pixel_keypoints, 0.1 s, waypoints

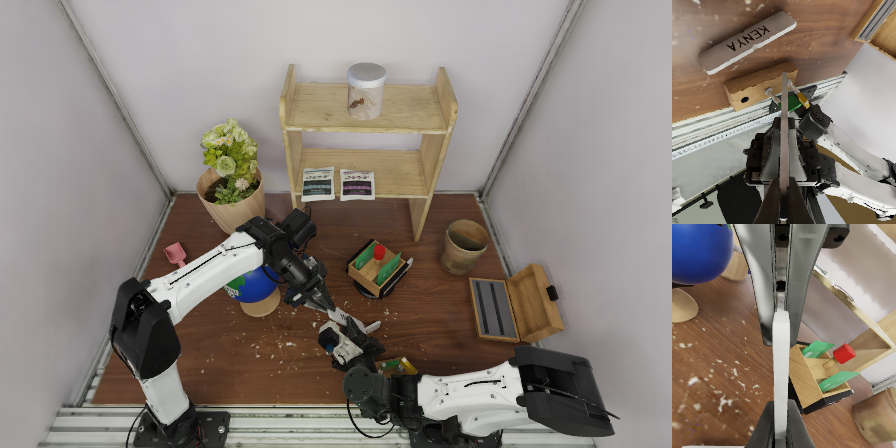R 28 226 763, -24 -62 75, 76 -60 -25, 6. L -14 184 737, 66 72 24, 75 -60 -26, 6. Camera 883, 0 -64 -77

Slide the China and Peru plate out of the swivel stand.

R528722500509651499516644501 L456570499502615496485634505
